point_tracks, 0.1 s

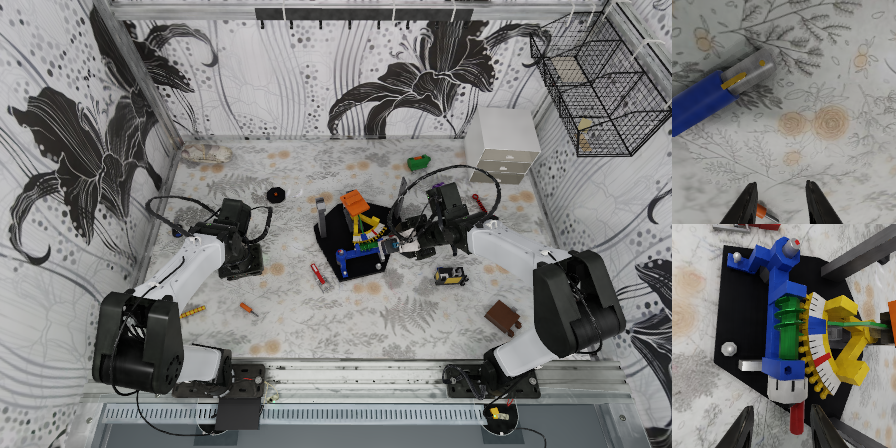R 152 44 918, -59 18 79, -24 -97 4, 40. L -212 114 906, 8 36 93, 98 -20 -1, 32. Camera 903, -1 -52 -86
0: (434.7, 234.0, 0.823)
1: (399.5, 253.1, 0.916)
2: (393.6, 229.9, 0.919)
10: (234.3, 256.3, 0.795)
11: (260.9, 267.9, 0.906)
12: (240.5, 272.0, 0.906)

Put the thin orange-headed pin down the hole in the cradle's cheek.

0: (437.9, 232.3, 0.815)
1: (401.9, 251.3, 0.909)
2: (396.3, 227.9, 0.911)
10: (222.4, 259.9, 0.789)
11: (250.9, 276.3, 0.895)
12: (231.9, 287.2, 0.885)
